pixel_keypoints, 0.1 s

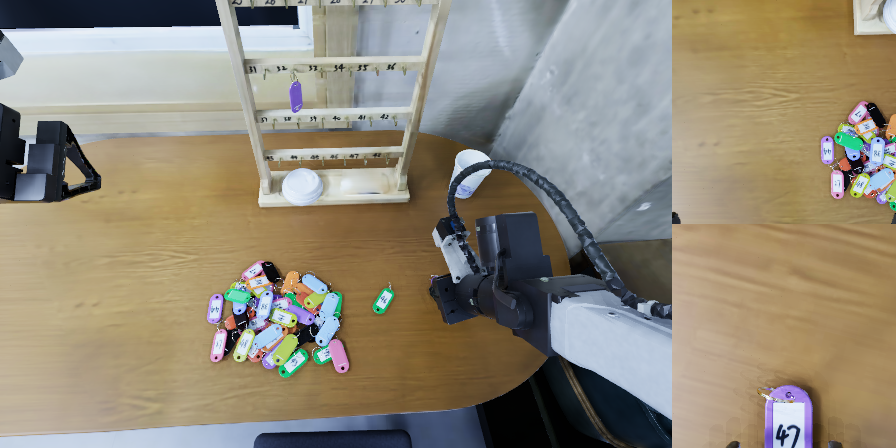R 183 109 565, -15 12 98, 96 -23 17, 38. L -276 -40 312, -2 12 99, 100 -1 2, 93. Camera 548, 1 -56 -83

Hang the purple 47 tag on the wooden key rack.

R649616509595614508624602506 L090359499
